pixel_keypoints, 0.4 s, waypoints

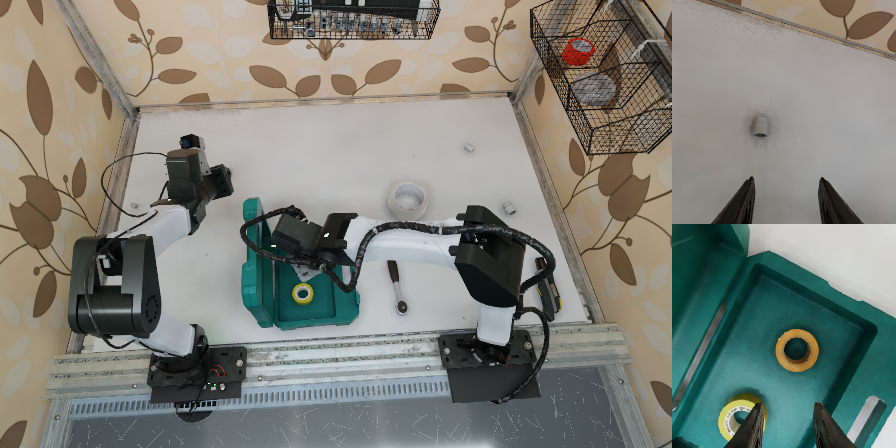R -58 77 909, -21 15 97, 83 -49 26, 33. L -277 -116 978, 9 -41 91, 96 -22 -19, 44. Camera 917, 0 -49 -87

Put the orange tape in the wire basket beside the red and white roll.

R483546501465560501483545500 L375448544399427550371431535
